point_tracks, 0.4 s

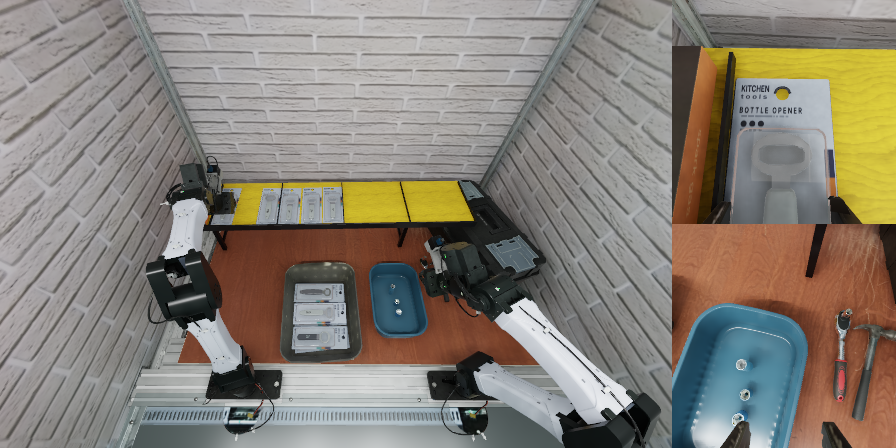R 264 144 771, -17 1 99, 96 -20 17, 42. L -369 -67 902, -2 -5 100, 100 -1 2, 49. Camera 886, 1 -63 -78
0: (453.9, 283.2, 0.653)
1: (418.7, 277.3, 0.766)
2: (438.6, 272.1, 0.777)
10: (208.8, 202.9, 0.782)
11: (235.4, 203.8, 0.902)
12: (214.5, 204.0, 0.901)

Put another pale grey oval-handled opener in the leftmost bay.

0: (454.0, 283.2, 0.653)
1: (418.8, 277.2, 0.766)
2: (438.7, 272.1, 0.776)
10: (208.1, 202.9, 0.780)
11: (236.8, 203.7, 0.901)
12: (211.5, 204.1, 0.898)
